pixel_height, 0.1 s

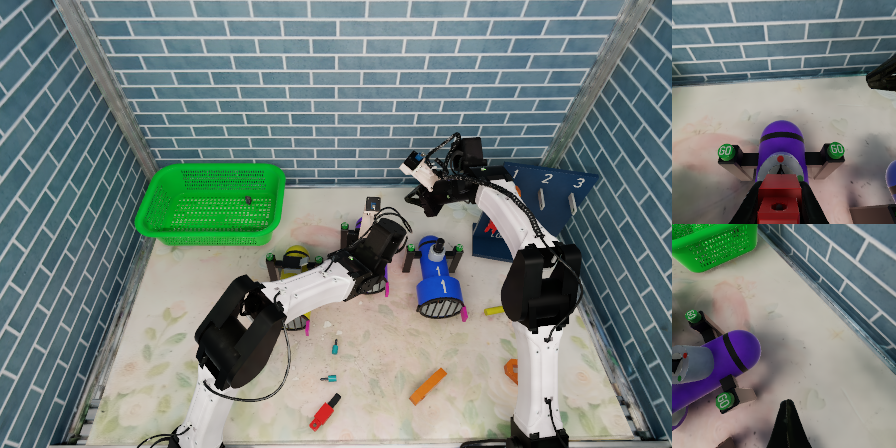R 182 728 665, -62 67 40, 55 0 84, 0. L 77 741 570, 7 47 88, 100 0 -8, 23. Camera 886, 0 78 63, 100 0 0

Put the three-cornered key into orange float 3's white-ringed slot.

R410199158 L369230168500501499477
